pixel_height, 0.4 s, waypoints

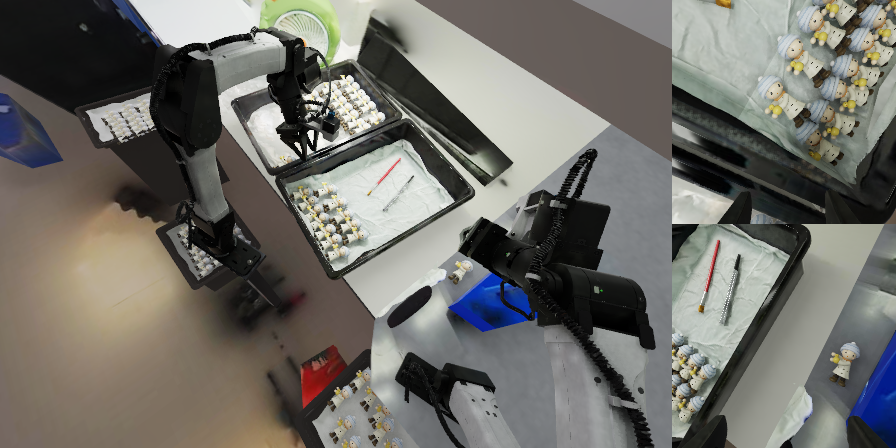R 272 495 206, 2 81 59, 86 29 -43, 70. L -70 585 500, 25 90 -37, -50 -21 -84, 42. Camera 721, 0 90 45, 100 0 0

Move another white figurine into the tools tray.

R481244226500500500501 L346196115509493506501
